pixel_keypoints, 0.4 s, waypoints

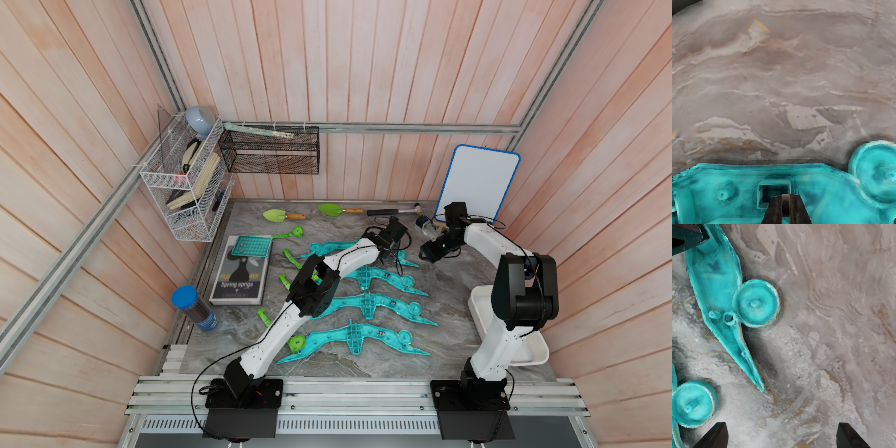R 323 99 960, -25 36 90, 79 -46 40, 57. L 184 86 1036, 21 4 98, 92 34 -21, 4. Camera 886, 1 -65 -76

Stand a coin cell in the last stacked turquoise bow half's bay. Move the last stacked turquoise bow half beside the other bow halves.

R612526500582551498599533502 L546535504549534505546533503
